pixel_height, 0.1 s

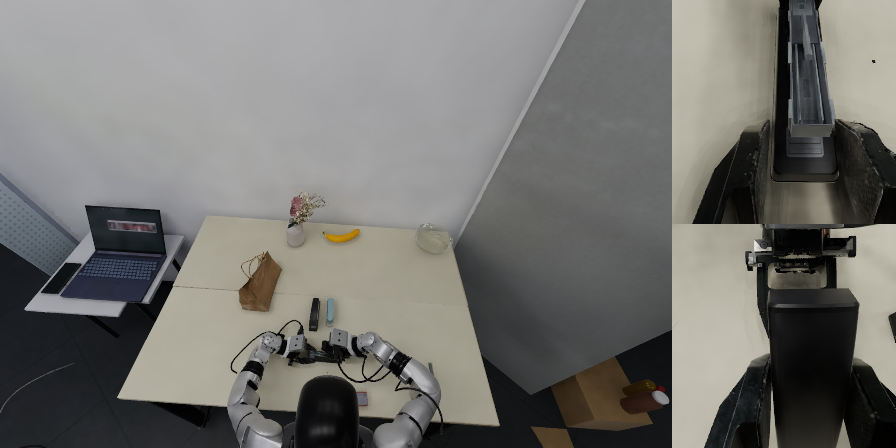R -5 981 339, -82 58 6, 8 0 100, 28. L -55 1048 342, 86 50 -7, -7 -1 -100, 32. Camera 1057, 2 74 68, 100 -2 0

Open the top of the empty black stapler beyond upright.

R336349084501501513494 L312355009500499501468
